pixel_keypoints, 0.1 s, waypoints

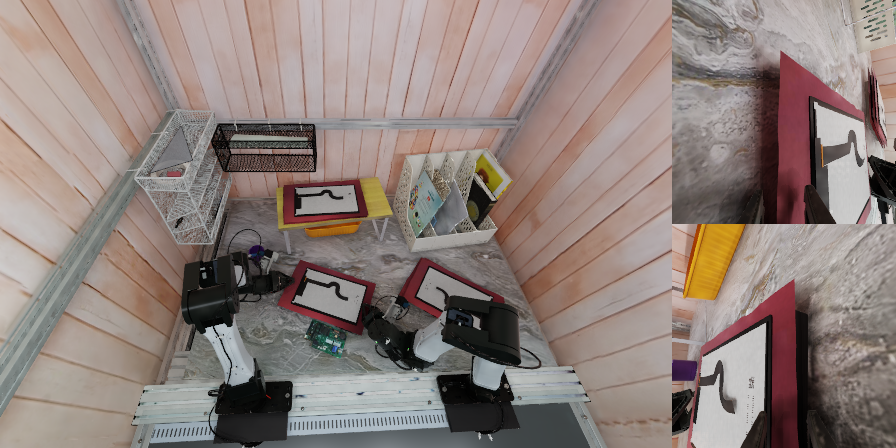R 103 279 900, -34 -35 87, 57 66 49, 25. L -160 202 956, 80 6 60, 58 -35 -73, 25. Camera 896, 2 -62 -78

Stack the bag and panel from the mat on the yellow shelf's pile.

R549664500527620497536632503 L422589498458585503453588495
